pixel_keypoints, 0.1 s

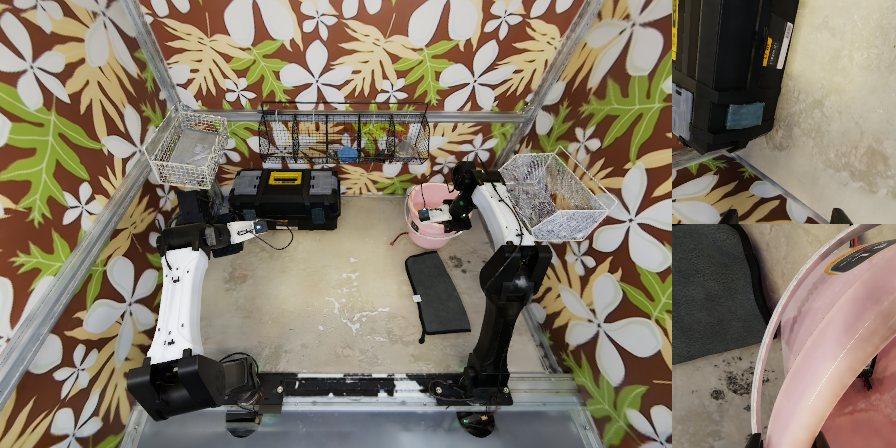R 366 11 901, 1 50 87, -1 -87 50, 19. L -269 27 755, 12 -2 99, 21 98 0, 44. Camera 882, 0 -63 -78

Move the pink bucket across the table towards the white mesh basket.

R624474506612515502607491512 L379519500405533500401495500
